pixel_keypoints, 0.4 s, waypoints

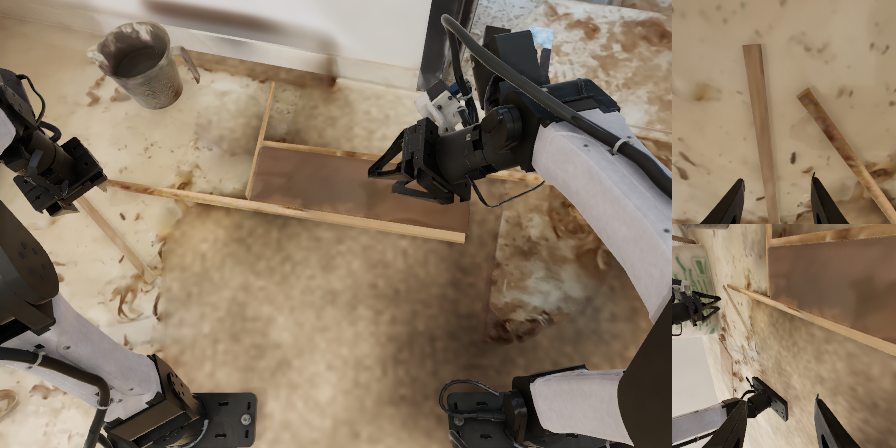R 68 -58 614, -71 18 68, 69 36 62, 45. L -386 -43 740, -2 30 96, 75 -63 21, 46. Camera 704, -5 -39 -92

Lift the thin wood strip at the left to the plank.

R636393501535415498569449503 L206423527269451523233495519
